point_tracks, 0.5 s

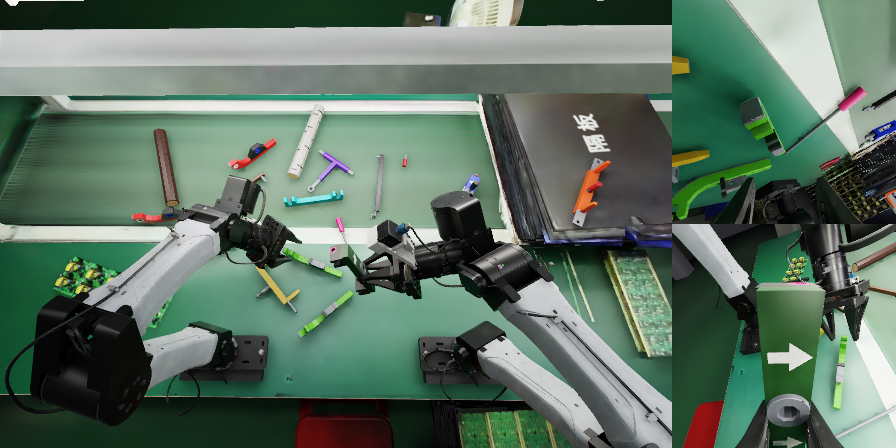R 53 88 555, -90 24 37, 5 -78 62, 26. L -102 59 717, 57 27 77, 49 -87 -6, 45. Camera 773, -2 -38 -92
0: (432.9, 259.9, 0.510)
1: (365.4, 284.3, 0.540)
2: (365.1, 261.9, 0.569)
10: (251.7, 237.0, 0.624)
11: (298.8, 237.2, 0.715)
12: (285.4, 261.3, 0.719)

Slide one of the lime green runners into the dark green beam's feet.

0: (432.8, 259.9, 0.511)
1: (365.3, 277.7, 0.548)
2: (365.2, 267.9, 0.561)
10: (251.0, 227.6, 0.648)
11: (292.2, 238.9, 0.745)
12: (279.8, 263.5, 0.726)
